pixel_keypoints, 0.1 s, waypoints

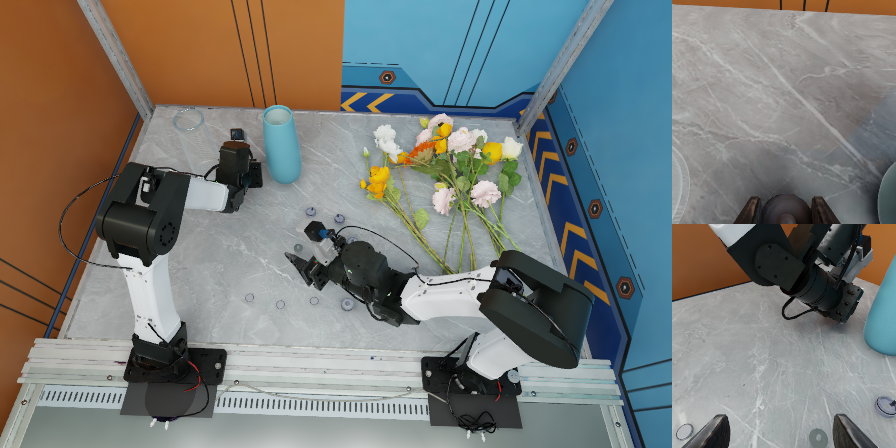R -75 45 784, -78 -38 49, 60 -69 41, 59. L -240 -156 1016, -5 -42 91, 100 -3 4, 29. Camera 837, 2 -51 -86

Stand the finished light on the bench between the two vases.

R509572500451555498477512501 L402437509417416508404417509
